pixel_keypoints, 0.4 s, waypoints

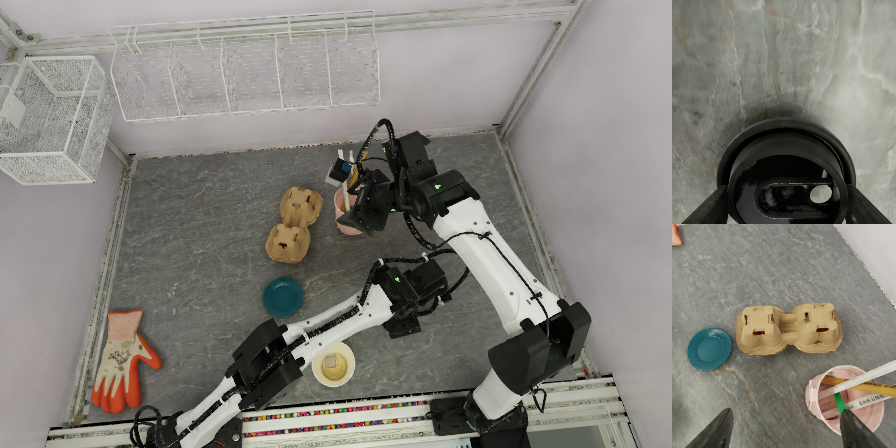R 23 -37 734, -67 9 74, 32 -86 40, 68. L 147 209 843, 19 39 90, 23 87 -43, 71. Camera 895, -2 -43 -90

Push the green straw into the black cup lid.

R560477515507501519523455510 L543629377555673393544614394
